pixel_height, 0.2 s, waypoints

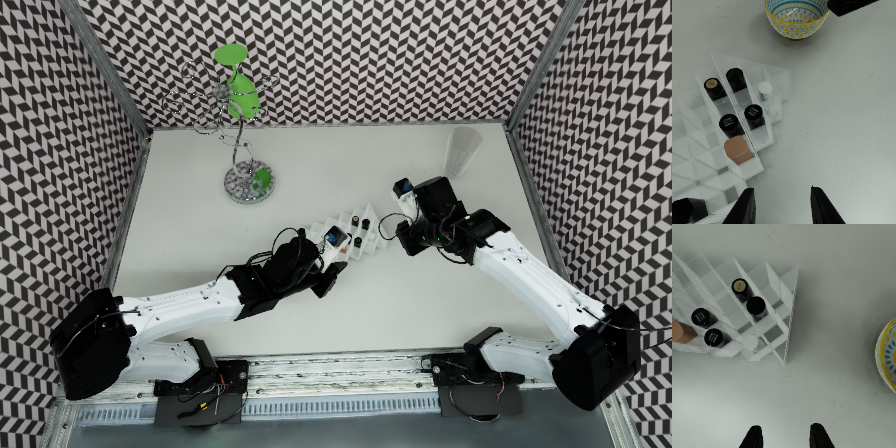R 155 769 430, -29 83 48, 86 0 52, 26. L 5 794 368, 62 57 53, 65 0 -76, 31. Camera 933, 0 86 50, 100 0 0

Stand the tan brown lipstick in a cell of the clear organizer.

R405231164500500500499 L337261158501510499501
